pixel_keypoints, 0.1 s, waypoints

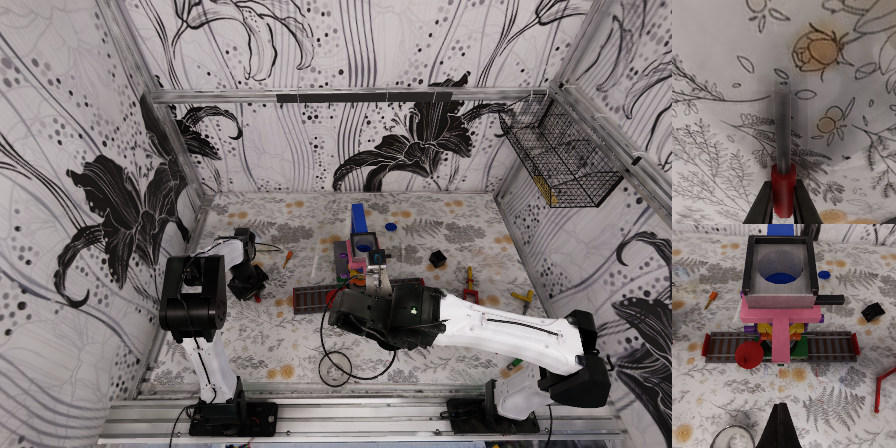R 80 154 691, -4 -10 99, 100 -6 4, 0. L -244 219 965, 5 67 74, 73 -54 43, 14. Camera 897, -1 -64 -77

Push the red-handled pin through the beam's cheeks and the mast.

R547638499532606499541605499 L410575500427600503413615497
